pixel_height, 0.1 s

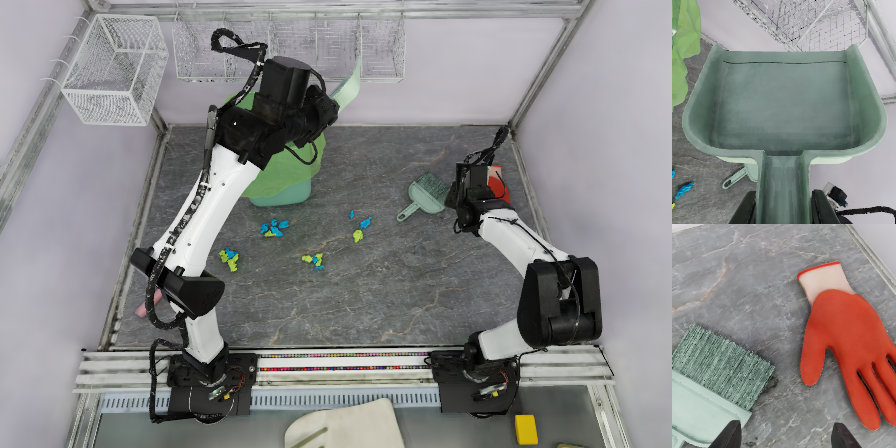R 350 814 534, 31 68 66, 91 -1 -41, 50. L -10 541 543, 45 54 71, 66 -74 15, 26. Camera 935, 1 88 48, 100 -1 0

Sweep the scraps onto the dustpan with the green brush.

R468194122500500500499 L341114370507502513474
